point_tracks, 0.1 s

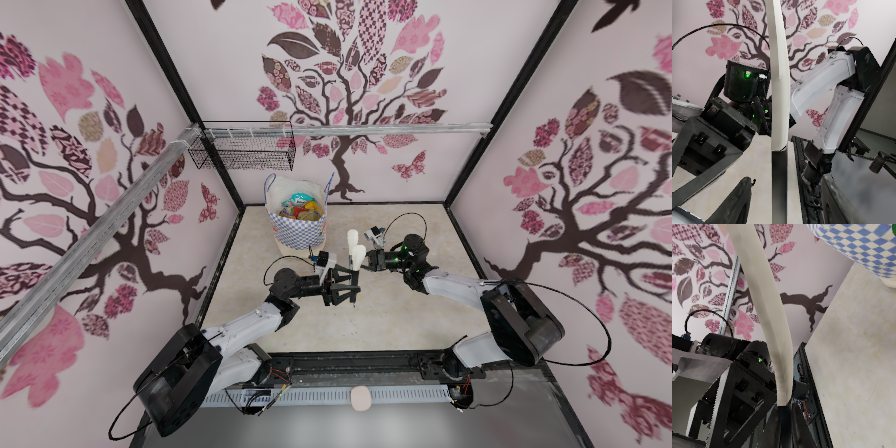R 60 123 648, -100 5 1, 2 27 96, 8. L 53 161 563, 99 -12 -7, 0 53 -85, 51. Camera 798, 0 -64 -77
0: (391.6, 260.3, 0.648)
1: (354.9, 261.6, 0.635)
2: (354.3, 262.3, 0.662)
10: (313.0, 285.5, 0.572)
11: (355.9, 291.6, 0.533)
12: (353.8, 271.9, 0.593)

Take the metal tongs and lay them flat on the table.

0: (391.5, 260.3, 0.648)
1: (354.7, 261.7, 0.639)
2: (354.3, 262.2, 0.658)
10: (315.3, 284.6, 0.573)
11: (358.4, 289.8, 0.536)
12: (355.6, 270.2, 0.595)
